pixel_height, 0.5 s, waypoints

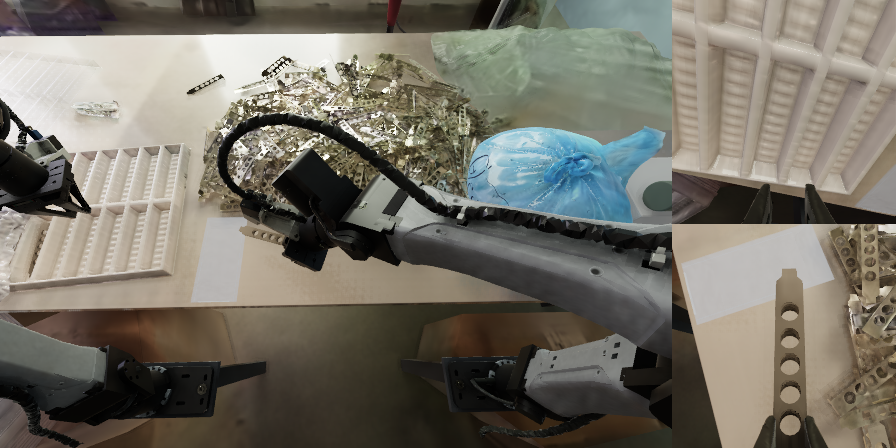R -79 458 179, -54 83 16, 30 1 95, 18. L -479 451 239, 3 100 -5, 94 -1 34, 23. Camera 568, 0 91 42, 100 0 0

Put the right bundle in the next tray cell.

R258223124501523502485 L104202137499474500499
